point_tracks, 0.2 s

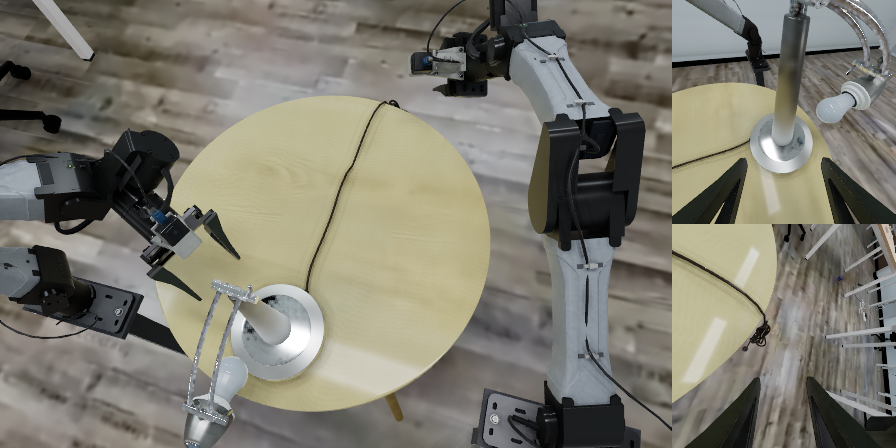R 188 -274 866, -46 -10 88, -4 -99 -14, 50. L -176 73 686, 72 69 10, -64 71 -30, 78. Camera 774, -13 -41 -90
0: (487.6, 61.1, 0.760)
1: (439.1, 93.9, 0.871)
2: (438.6, 54.5, 0.861)
10: (152.0, 217.1, 0.674)
11: (189.8, 299.8, 0.671)
12: (238.1, 250.1, 0.700)

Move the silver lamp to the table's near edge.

0: (492.1, 53.2, 0.735)
1: (440.9, 87.5, 0.845)
2: (440.0, 46.0, 0.834)
10: (145.4, 208.7, 0.662)
11: (187.7, 291.1, 0.664)
12: (234.9, 238.3, 0.690)
